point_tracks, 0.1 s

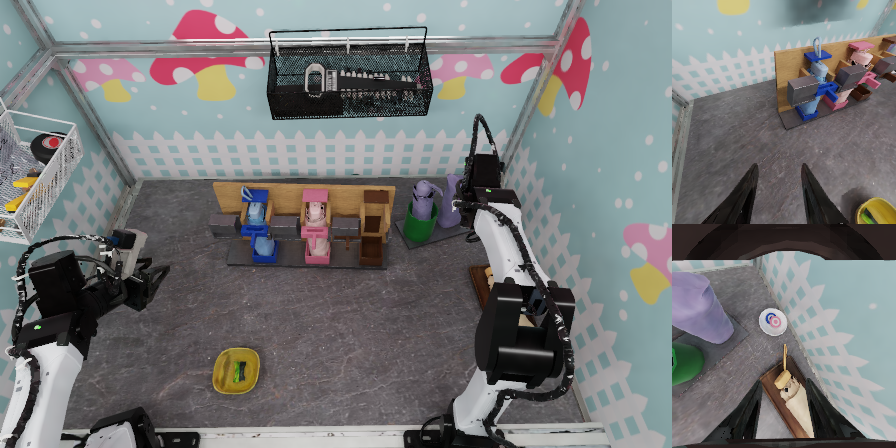R 360 -10 882, 54 10 83, 82 15 -55, 48. L -362 86 782, 37 -34 86, 91 32 -26, 43. Camera 882, 0 -61 -79
0: (483.3, 212.7, 0.781)
1: (480.0, 217.5, 0.900)
2: (511.3, 221.7, 0.863)
10: (102.6, 297.1, 0.679)
11: (168.1, 272.4, 0.774)
12: (143.3, 261.3, 0.791)

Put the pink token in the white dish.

done
